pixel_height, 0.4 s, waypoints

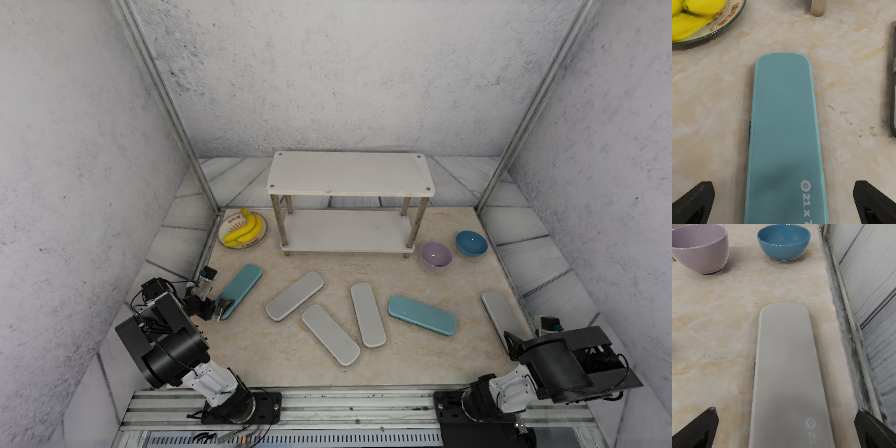R 554 830 300, -5 50 86, 100 1 5, 94. L -370 831 423, 36 67 64, 88 -2 -48, 94. Camera 900, 0 75 66, 100 -1 0

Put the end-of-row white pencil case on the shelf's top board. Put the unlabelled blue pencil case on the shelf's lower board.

R520338039500494500500 L224303023500499501500
